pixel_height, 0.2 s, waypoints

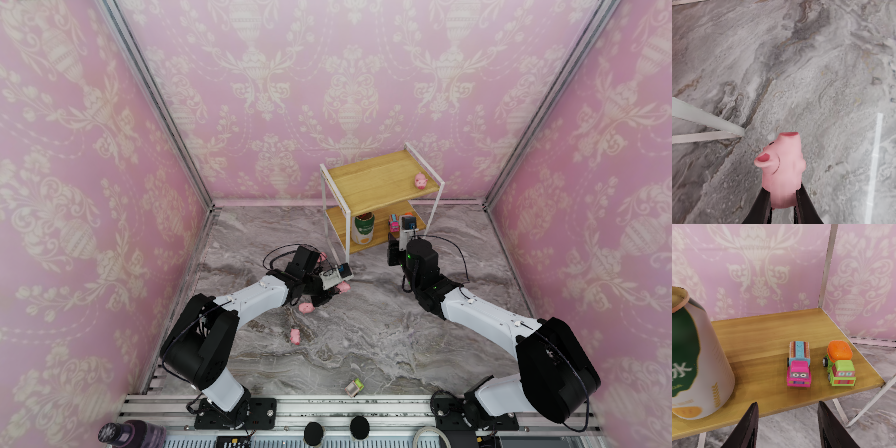R 175 687 515, -13 27 95, 99 -1 14, 44. L -6 821 413, 63 74 26, 28 9 -96, 16. Camera 906, -1 77 63, 100 1 0

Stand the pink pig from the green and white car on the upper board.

R392250235477481502501 L343280131526524481484
